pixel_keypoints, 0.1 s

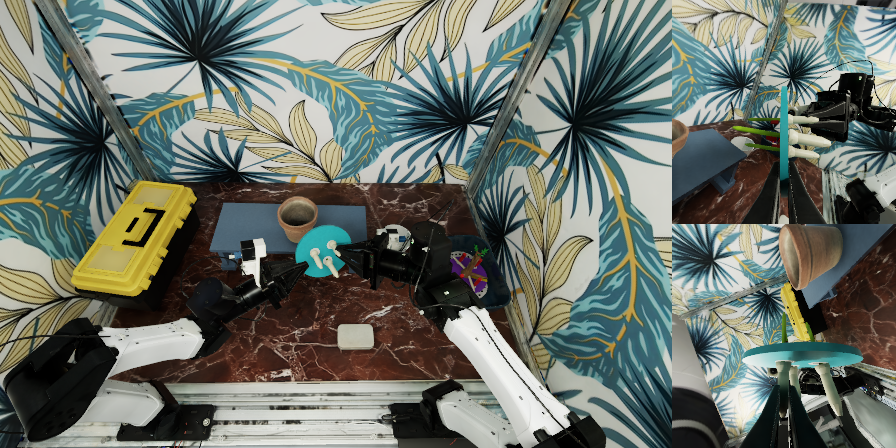R 12 57 679, -89 -20 40, 2 88 48, 10. L -74 89 705, 87 -48 12, 36 44 -82, 6. Camera 882, 2 -62 -78

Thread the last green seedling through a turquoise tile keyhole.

R562561496506533500506545493 L416604500468565504464557496
